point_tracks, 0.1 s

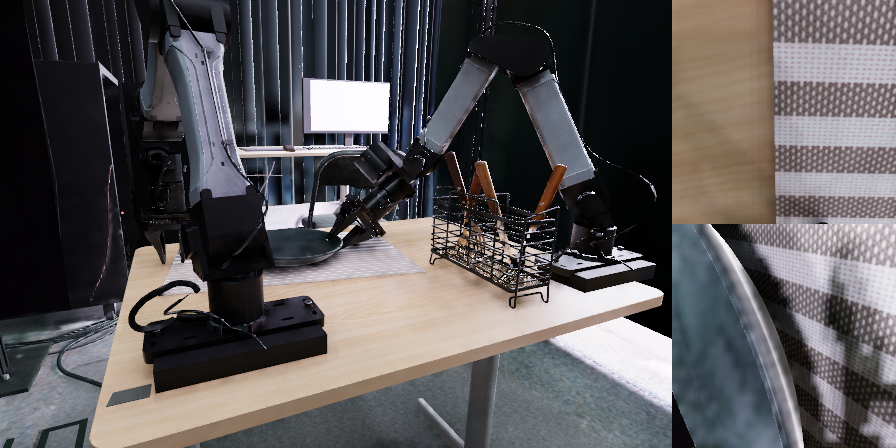R 0 35 795, -75 66 -9, 60 72 34, 28. L -309 62 724, -2 97 24, 97 -4 24, 31. Camera 249, 0 -97 -24
0: (378.4, 203.1, 0.806)
1: (329.0, 232.5, 0.787)
2: (342.8, 248.9, 0.803)
10: (167.5, 194.1, 0.695)
11: (187.6, 255.7, 0.730)
12: (158.7, 257.5, 0.718)

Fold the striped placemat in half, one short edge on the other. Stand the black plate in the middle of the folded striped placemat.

0: (378.5, 203.3, 0.806)
1: (333.2, 237.6, 0.792)
2: (338.9, 244.4, 0.799)
10: (167.8, 196.6, 0.696)
11: (179.3, 258.6, 0.728)
12: (168.0, 259.3, 0.723)
